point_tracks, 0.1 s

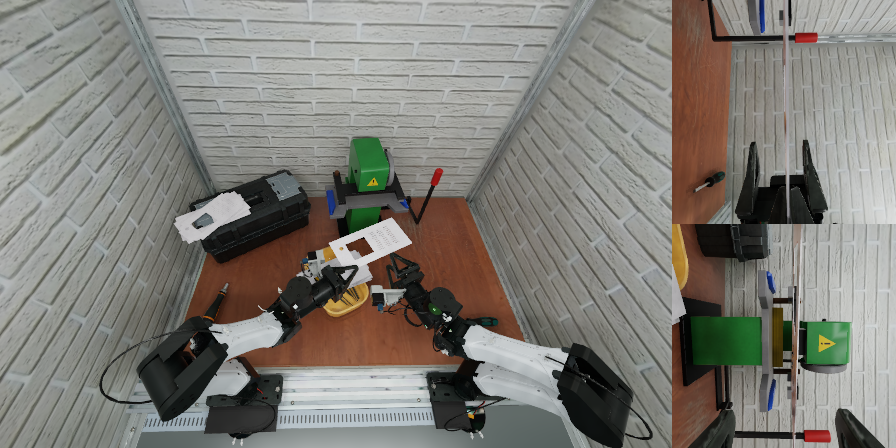R 160 111 777, -45 -69 56, 1 -63 -78, 61. L 50 126 752, 81 -45 38, 2 -61 -79, 2. Camera 900, 3 -62 -79
0: (418.1, 298.4, 0.710)
1: (389.6, 269.9, 0.808)
2: (394.4, 255.2, 0.745)
10: (317.9, 293.3, 0.707)
11: (354.3, 267.6, 0.743)
12: (353.6, 271.4, 0.761)

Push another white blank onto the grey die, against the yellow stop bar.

0: (414.0, 291.0, 0.718)
1: (386.2, 263.2, 0.816)
2: (391.3, 248.1, 0.751)
10: (317.8, 293.5, 0.708)
11: (354.2, 268.0, 0.745)
12: (353.6, 271.5, 0.761)
